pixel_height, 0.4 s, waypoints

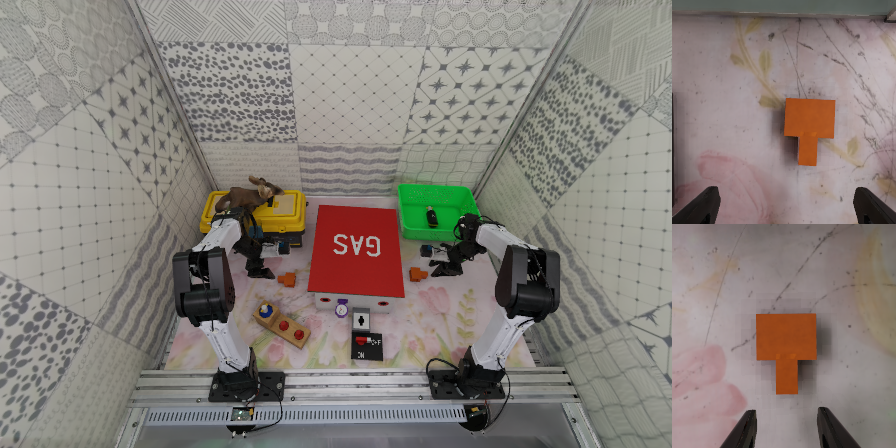R 359 826 476, -42 91 3, 6 0 100, 40. L -197 800 471, 45 89 4, -1 5 -100, 84. Camera 886, 2 77 63, 100 -2 0

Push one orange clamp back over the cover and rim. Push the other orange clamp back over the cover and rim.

R434269060500500500499 L273271066496504504501
